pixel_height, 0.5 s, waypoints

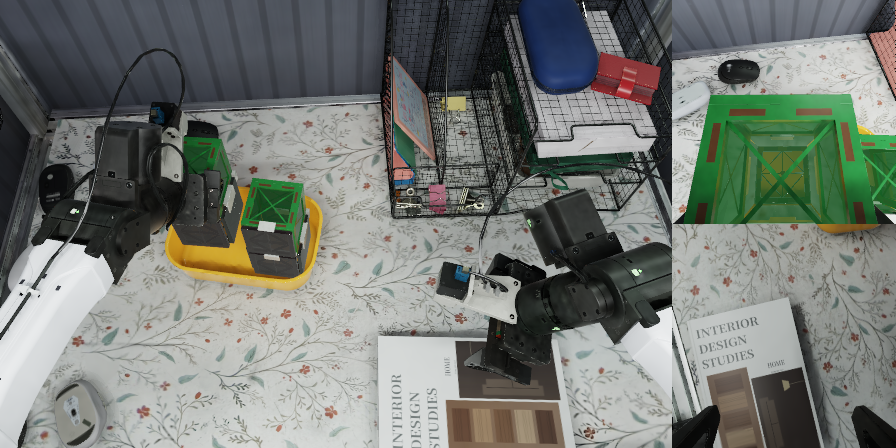R 169 679 233, -45 89 11, 25 1 97, 89. L -213 653 431, 10 70 70, 99 -3 -11, 77. Camera 864, -1 87 49, 100 1 0

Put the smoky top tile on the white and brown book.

R479327185500500500500 L137238235466462466459
